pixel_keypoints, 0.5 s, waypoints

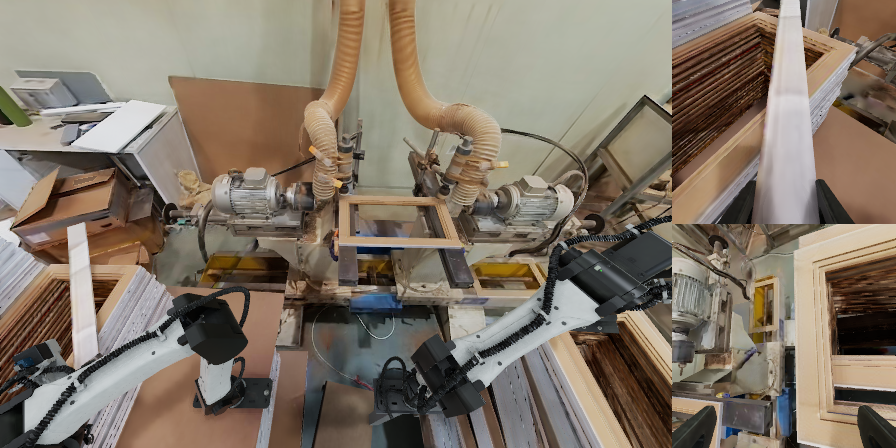R 495 142 519, 60 27 75, -3 95 -32, 94. L -493 282 499, -55 -19 81, 78 -45 43, 41. Camera 849, 3 -66 -75

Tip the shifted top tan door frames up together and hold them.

R747596500732562500747647500 L232784499257705480244715514
